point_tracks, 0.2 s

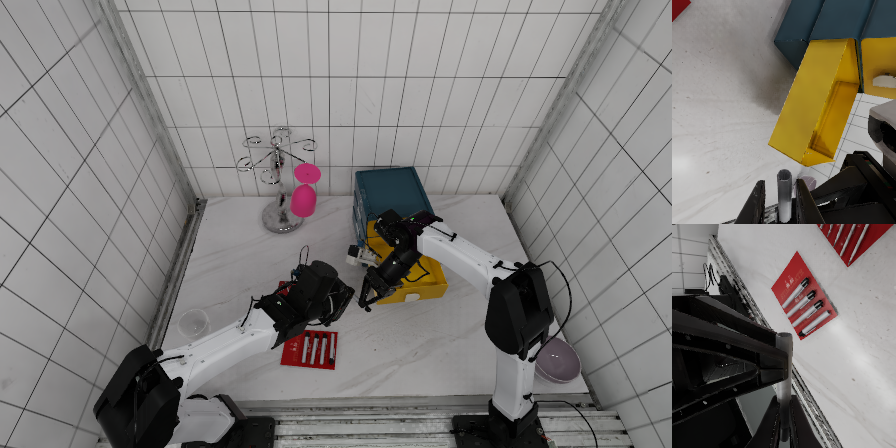R 67 186 806, -59 76 27, 50 9 86, 9. L 30 171 818, 56 0 83, 46 -83 -31, 20. Camera 906, 1 -64 -77
0: (396.3, 265.5, 0.774)
1: (361.5, 302.7, 0.793)
2: (366.6, 301.4, 0.818)
10: (318.7, 303.9, 0.719)
11: (352.3, 287.9, 0.812)
12: (344.5, 300.7, 0.824)

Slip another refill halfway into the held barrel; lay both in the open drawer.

0: (396.3, 265.5, 0.774)
1: (362.3, 302.5, 0.797)
2: (365.8, 301.5, 0.815)
10: (304.5, 296.7, 0.720)
11: (336.9, 287.2, 0.820)
12: (327.4, 299.5, 0.829)
